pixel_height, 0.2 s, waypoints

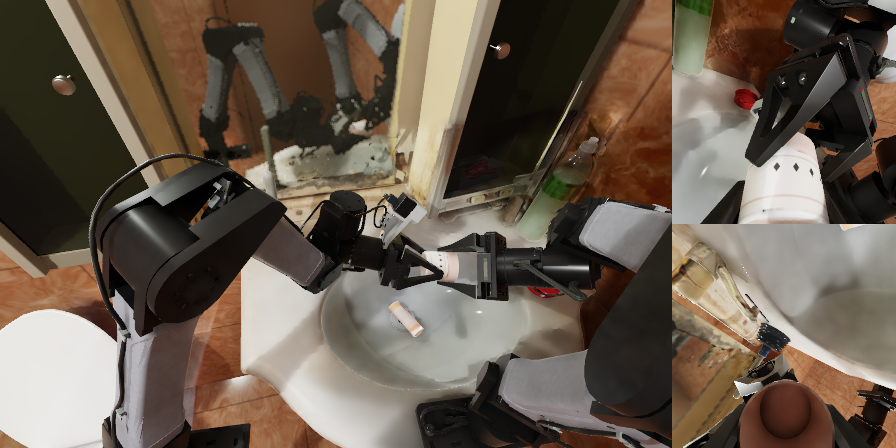R 192 439 291, -74 56 38, -7 50 -86, 53. L 168 442 294, 98 14 -15, -6 -49 -87, 51. Camera 557, 0 75 66, 100 0 0

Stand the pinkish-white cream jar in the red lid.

R446267118500500500496 L431266115500500501519
